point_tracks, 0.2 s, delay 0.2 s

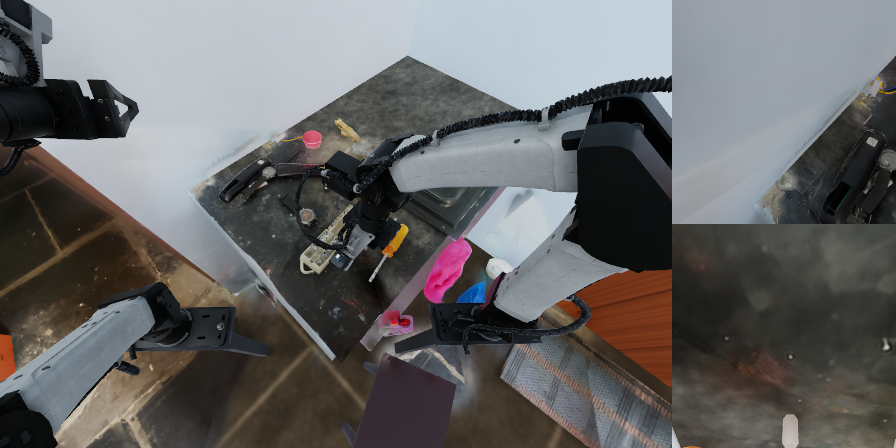R 71 41 581, 0 51 86, -77 -55 33, 22. L -355 -175 378, -1 -46 89, 100 2 2, 94. Camera 565, 1 -50 -87
0: (373.8, 213.3, 0.477)
1: (374.9, 247.2, 0.574)
2: (359.9, 236.7, 0.588)
10: (4.4, 111.8, 0.271)
11: (136.1, 107.4, 0.379)
12: (58.0, 105.2, 0.377)

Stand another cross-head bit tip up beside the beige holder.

0: (360.5, 189.1, 0.467)
1: (363.6, 227.4, 0.564)
2: (348.5, 217.2, 0.577)
10: (4.4, 112.0, 0.271)
11: (136.1, 107.4, 0.379)
12: (58.0, 105.2, 0.377)
